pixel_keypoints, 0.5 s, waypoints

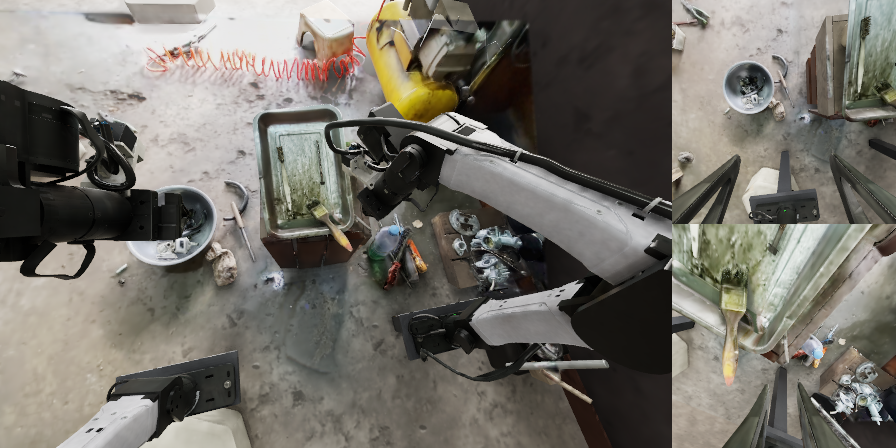R 77 -37 545, -21 26 94, 72 -61 33, 26. L -290 -13 388, -12 -3 99, 99 1 12, 91. Camera 598, 10 -34 -94

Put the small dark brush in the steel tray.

R563446492532490493547467496 L232485434350482454267480455
